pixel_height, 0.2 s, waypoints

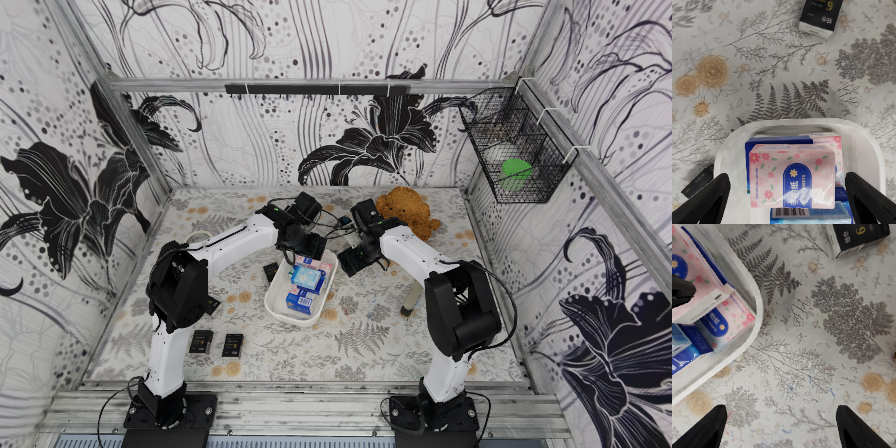R 55 778 501, -23 93 30, 82 2 57, 81. L -88 779 545, 16 92 36, 94 -3 -33, 85. Camera 888, 0 77 63, 100 0 0

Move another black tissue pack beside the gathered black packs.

R351247113505490505501 L295246132498517500501
